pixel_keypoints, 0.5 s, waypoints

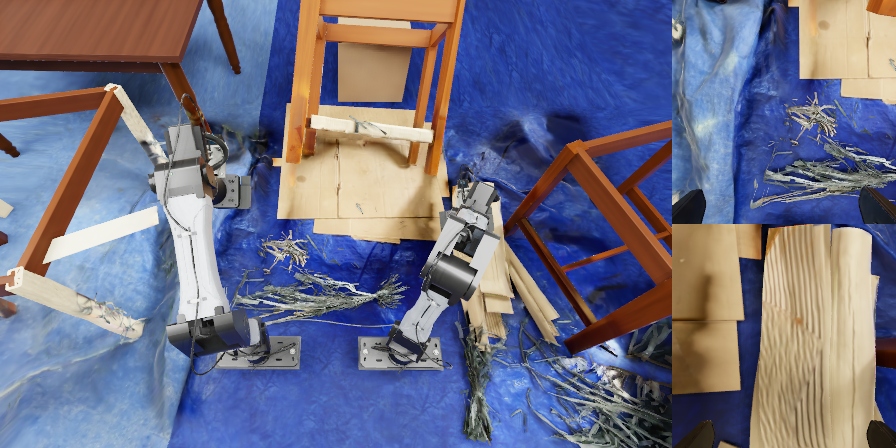R 380 -8 1089, 30 0 95, 95 -10 -30, 92. L -244 -63 818, 0 3 100, 100 0 0, 92. Camera 1079, 0 -49 -87

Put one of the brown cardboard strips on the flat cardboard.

R628492582611495573648487571
